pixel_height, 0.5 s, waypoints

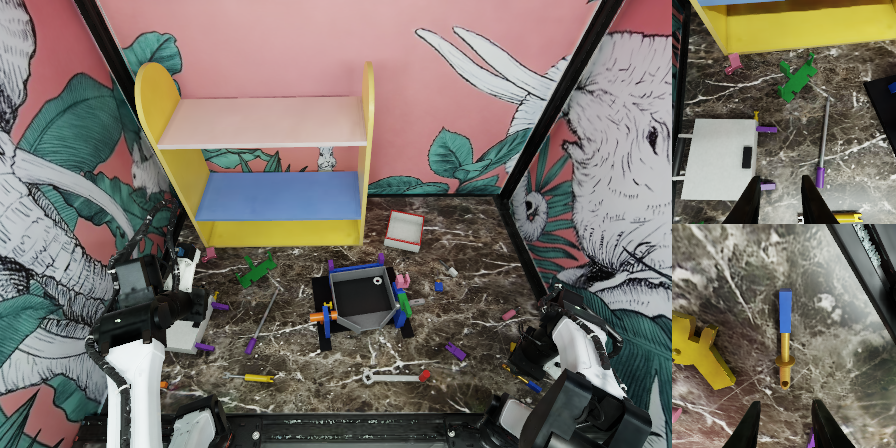R 428 820 250, 0 100 0, -66 0 -75, 35. L -300 656 349, 6 76 64, 100 0 -10, 28. Camera 878, 0 77 64, 100 0 0

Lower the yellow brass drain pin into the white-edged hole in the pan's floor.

R512369018500499500501 L199294222500500500499
